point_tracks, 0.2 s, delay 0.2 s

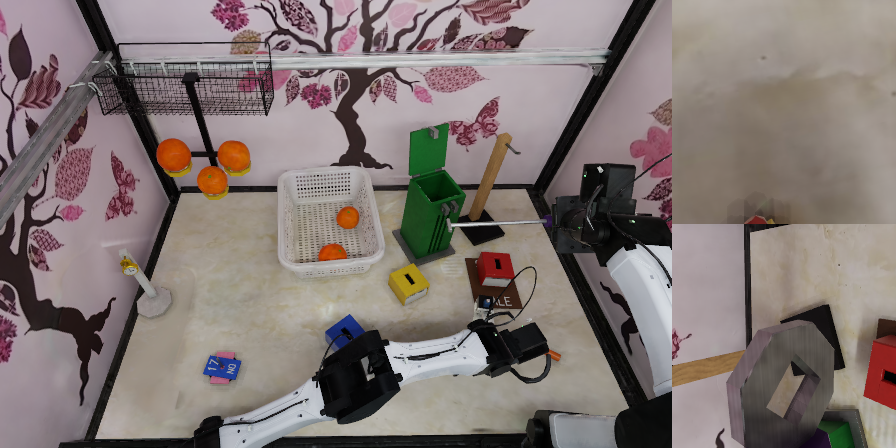R 446 -7 768, 24 -8 97, 5 100 7, 24. L 317 280 887, 19 18 97, 97 12 -21, 27. Camera 873, -1 -65 -76
0: (584.9, 226.2, 0.651)
1: (561.7, 209.6, 0.766)
2: (561.8, 231.8, 0.769)
10: (484.5, 354.3, 0.771)
11: (485.7, 348.7, 0.882)
12: (464.2, 344.9, 0.892)

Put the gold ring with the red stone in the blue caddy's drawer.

0: (584.9, 226.2, 0.652)
1: (561.7, 215.8, 0.767)
2: (561.8, 225.9, 0.768)
10: (484.4, 354.4, 0.771)
11: (483.8, 348.5, 0.883)
12: (465.7, 345.2, 0.891)
